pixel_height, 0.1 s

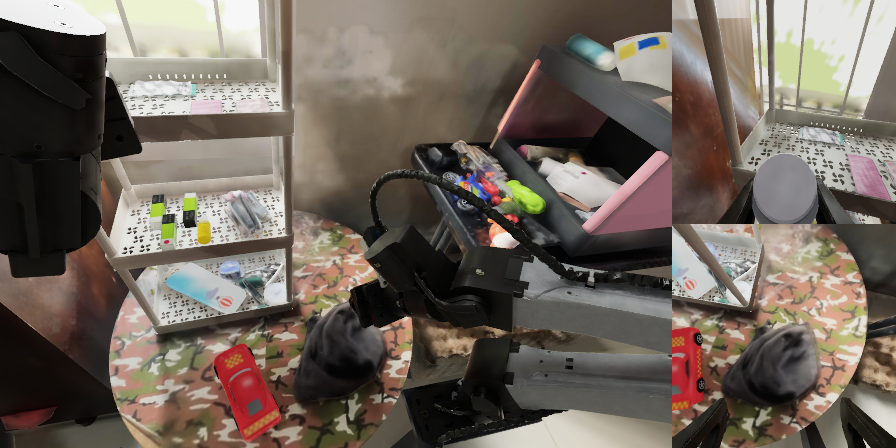R 119 493 304, -25 83 50, 90 1 44, 80. L -232 149 291, -45 5 89, 89 -4 45, 41. Camera 745, 7 72 69, 99 -10 0

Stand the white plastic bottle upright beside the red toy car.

R374295251500500500501 L094151537501506497496
